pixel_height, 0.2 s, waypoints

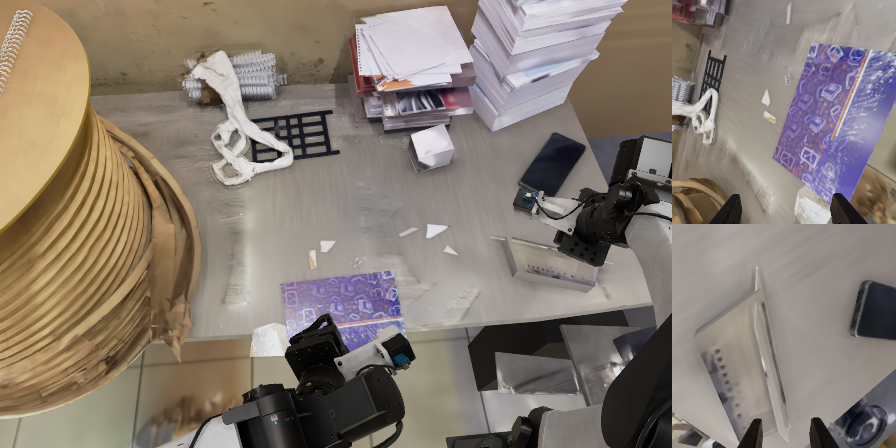R 368 678 361, 2 93 37, 42 -35 84, 29. L -14 651 183, 10 62 78, 39 69 -61, 54. Camera 803, -1 87 49, 100 1 0

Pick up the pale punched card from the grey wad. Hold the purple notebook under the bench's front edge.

R562242095491486488493 L347337140519507505493
